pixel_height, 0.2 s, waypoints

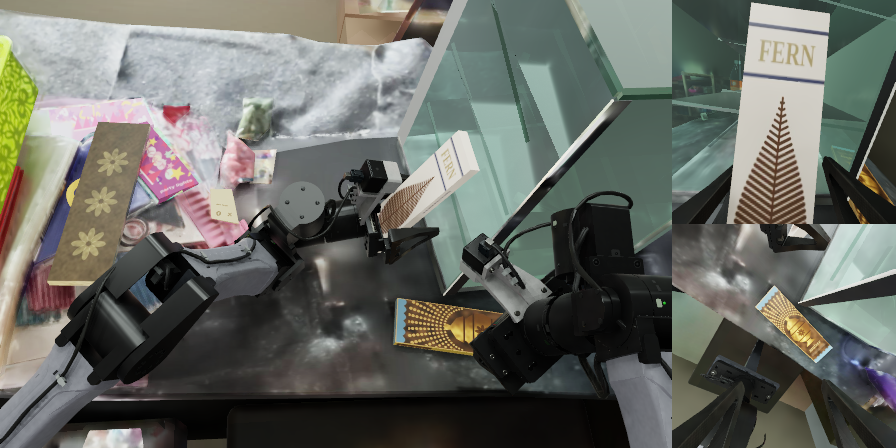R 303 644 203, -2 98 21, 77 -12 63, 84. L 237 725 409, 97 -16 18, 17 -10 -98, 82. Camera 830, 14 88 45, 99 -15 0

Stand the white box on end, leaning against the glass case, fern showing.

R506333183499500499499 L403196136505499497501
